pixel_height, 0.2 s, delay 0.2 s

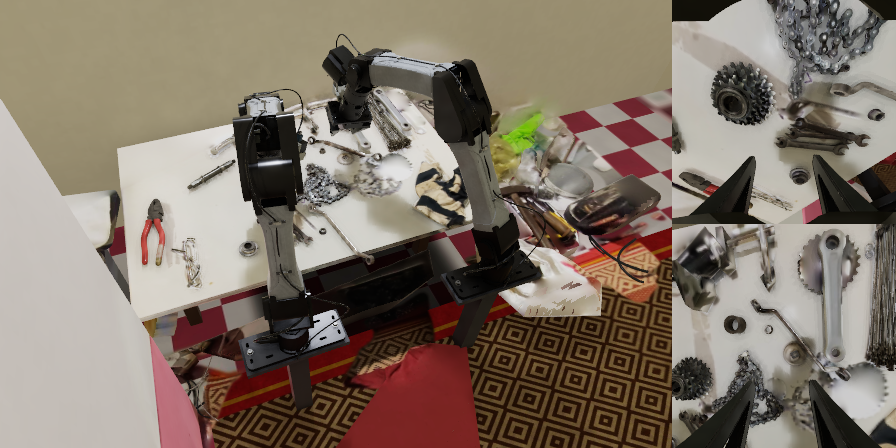R 17 749 982, -20 93 31, 95 10 29, 56. L -151 772 786, -4 99 9, 80 9 -59, 61. Camera 856, 0 75 66, 100 0 0

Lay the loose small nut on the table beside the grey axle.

R365125135503502494499 L298202082505491490501
